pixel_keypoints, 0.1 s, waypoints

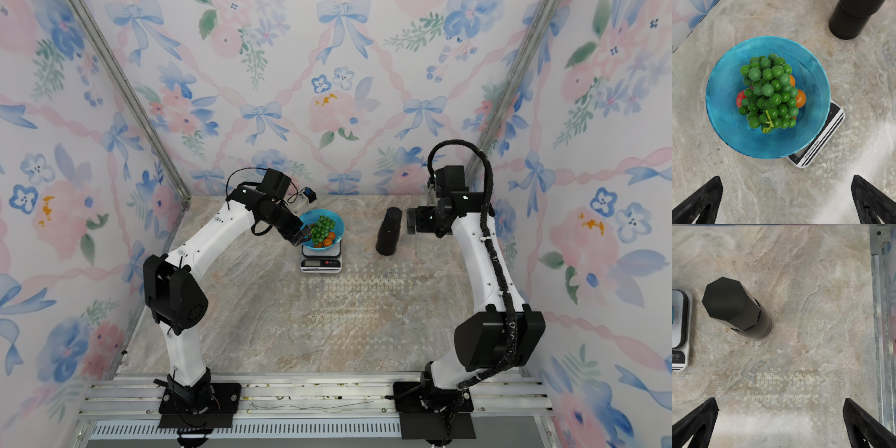R 253 3 804, 0 15 99, 100 0 0, 91. L -110 12 874, 40 28 87, 63 61 -48, 92. Camera 885, 0 -63 -78

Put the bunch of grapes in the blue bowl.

R606491499568501499611502500 L439488494475526491452488497
